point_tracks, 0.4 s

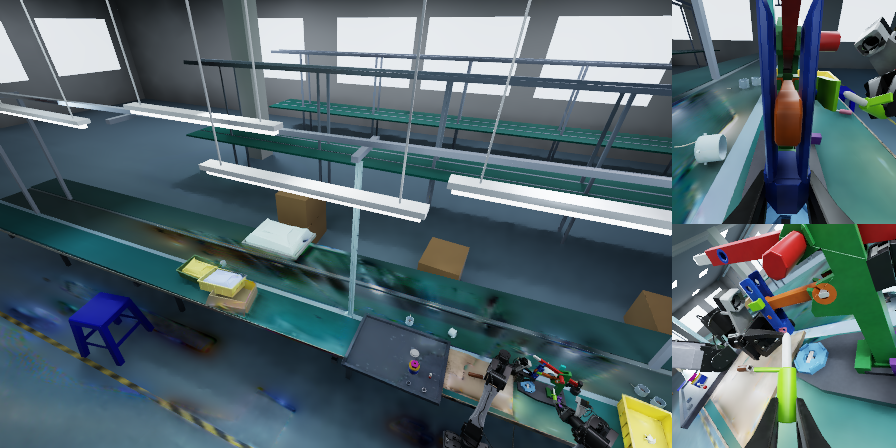R 1123 910 1598, -25 -39 88, 78 45 42, 14. L 1083 844 1734, 93 25 -28, -37 49 -79, 29. Camera 1754, 0 -84 -54
0: (578.8, 425.6, 1.492)
1: (555.1, 402.2, 1.591)
2: (558.4, 403.7, 1.605)
10: (508.7, 368.7, 1.768)
11: (532.7, 380.9, 1.714)
12: (531.7, 373.1, 1.753)

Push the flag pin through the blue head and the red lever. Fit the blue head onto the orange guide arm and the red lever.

0: (578.8, 425.6, 1.492)
1: (555.8, 402.5, 1.594)
2: (557.7, 403.4, 1.602)
10: (509.1, 367.7, 1.759)
11: (533.0, 377.5, 1.717)
12: (532.6, 374.3, 1.733)
